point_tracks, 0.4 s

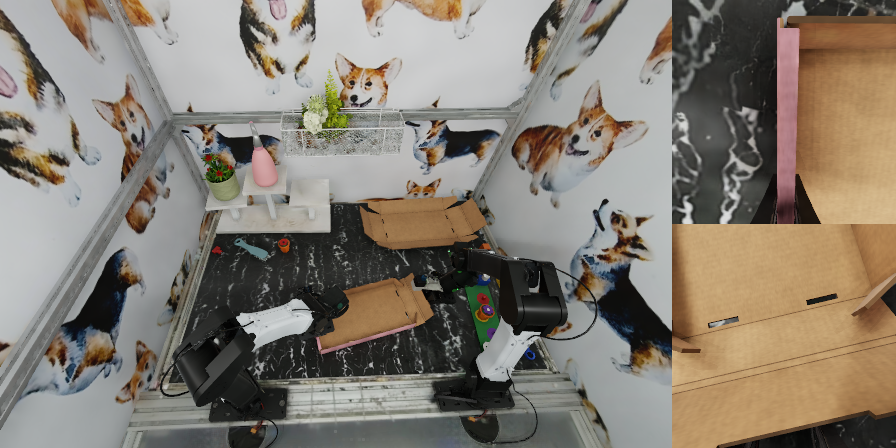R 301 251 937, -53 59 61, -6 -74 67, 33. L -65 324 865, -6 44 90, 96 -21 17, 8. Camera 895, 0 -65 -76
0: (452.7, 281.7, 0.864)
1: (427.0, 305.4, 0.920)
2: (422.7, 290.9, 0.955)
10: (314.8, 322.8, 0.758)
11: (319.5, 326.2, 0.868)
12: (310.7, 328.7, 0.863)

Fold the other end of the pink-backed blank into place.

0: (442.6, 280.6, 0.847)
1: (417.0, 303.6, 0.907)
2: (415.1, 289.3, 0.944)
10: (314.2, 324.3, 0.759)
11: (317.1, 328.9, 0.866)
12: (310.8, 330.6, 0.863)
